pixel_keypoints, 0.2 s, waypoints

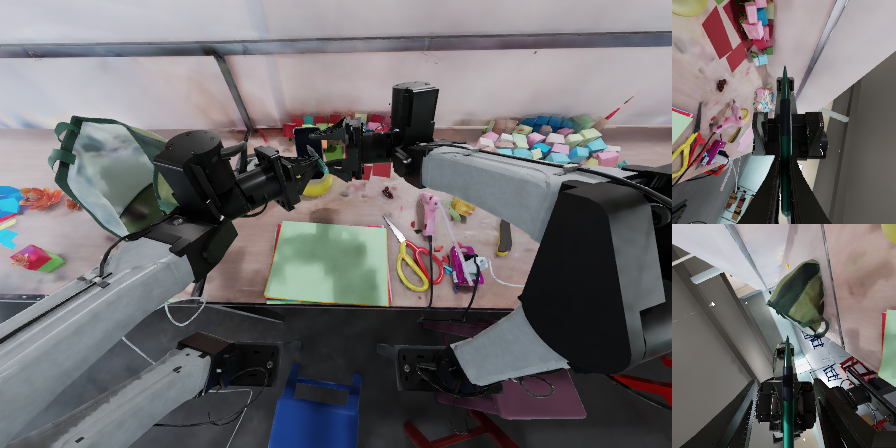R -37 -144 425, -99 1 16, 11 75 65, 59. L -42 -114 393, 75 -49 45, -11 -75 -65, 10. Camera 556, -1 -47 -88

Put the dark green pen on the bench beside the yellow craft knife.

R542388501480382536483407469 L419449501476401509478416493
